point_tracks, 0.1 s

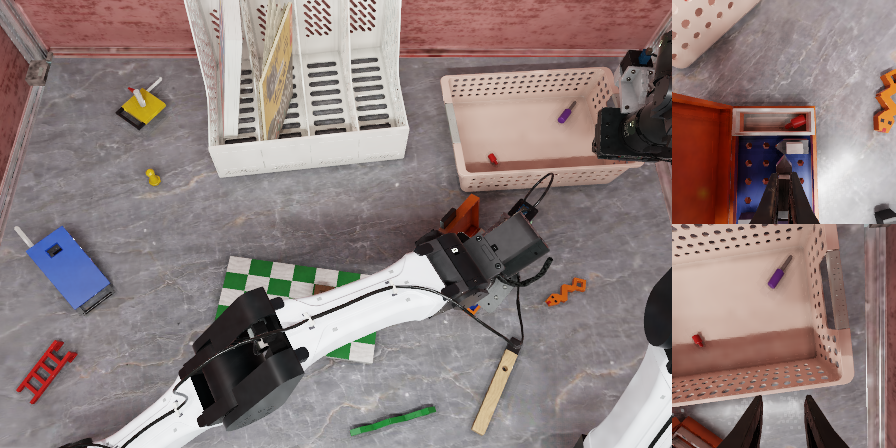R 409 -117 844, 3 7 100, 100 7 -4, 32. L 222 67 848, 37 2 93, 73 61 -30, 8. Camera 847, -1 -42 -91
0: (652.0, 126.7, 0.724)
1: (592.3, 145.0, 0.845)
2: (627.3, 147.1, 0.843)
10: (472.2, 274.0, 0.737)
11: (491.1, 274.6, 0.844)
12: (476.1, 262.9, 0.852)

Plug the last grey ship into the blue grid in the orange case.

0: (651.9, 126.8, 0.724)
1: (592.7, 145.1, 0.844)
2: (626.7, 147.2, 0.843)
10: (469.9, 276.7, 0.743)
11: (486.0, 276.0, 0.852)
12: (475.3, 267.6, 0.858)
